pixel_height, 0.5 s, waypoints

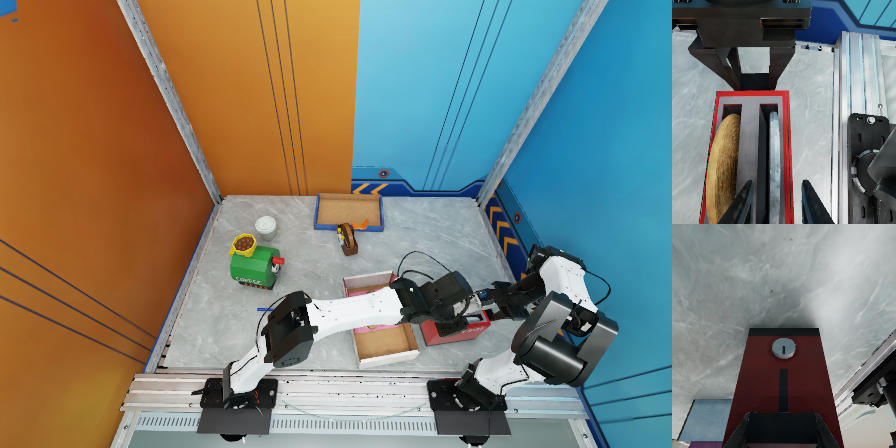R 430 770 308, -36 93 -5, 13 0 -99, 36. L 318 705 267, 72 69 8, 12 -1 -99, 31. Camera 882, 0 77 64, 100 0 0

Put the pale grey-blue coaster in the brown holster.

R488313111500500501464 L461320148502498503499
